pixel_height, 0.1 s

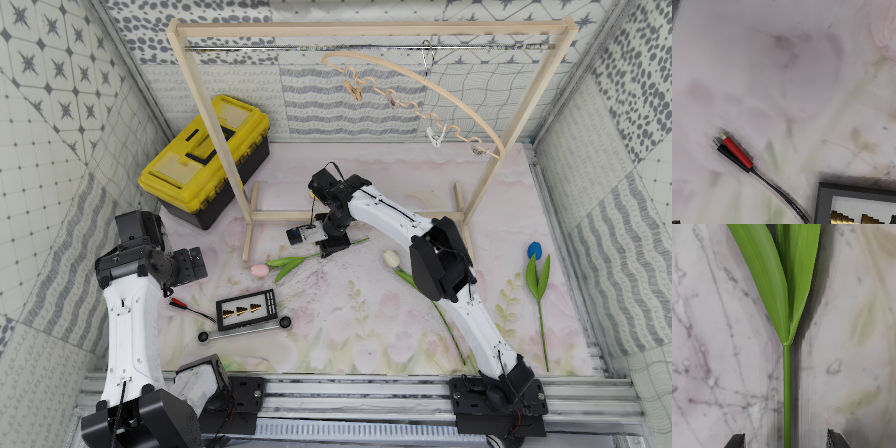R -49 888 446, -35 93 -12, -33 0 95, 38. L -355 762 324, -13 93 35, 94 1 35, 92. Camera 921, -1 86 51, 100 1 0

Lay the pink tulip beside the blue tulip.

R321252012500500501501 L178273159
